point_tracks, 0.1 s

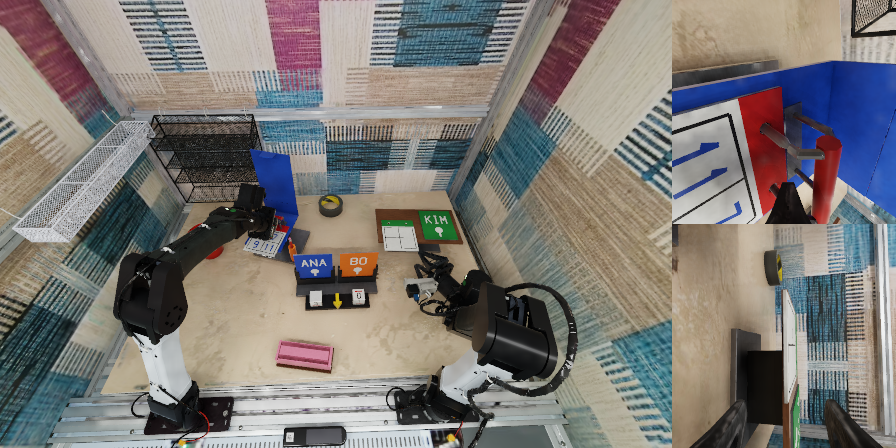R 261 114 800, -49 -57 66, 0 -76 -65, 58. L -209 -2 874, 20 4 98, 21 -98 -1, 0. Camera 784, -1 -65 -76
0: (450.4, 289.0, 0.720)
1: (417.6, 268.8, 0.826)
2: (422.8, 252.0, 0.774)
10: (256.6, 222.0, 0.756)
11: (275.0, 220.6, 0.874)
12: (273.8, 226.4, 0.874)

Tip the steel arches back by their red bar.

0: (443.8, 277.7, 0.736)
1: (413.4, 257.0, 0.840)
2: (418.8, 240.7, 0.785)
10: (259.7, 217.4, 0.776)
11: (276.0, 217.2, 0.894)
12: (274.8, 222.8, 0.894)
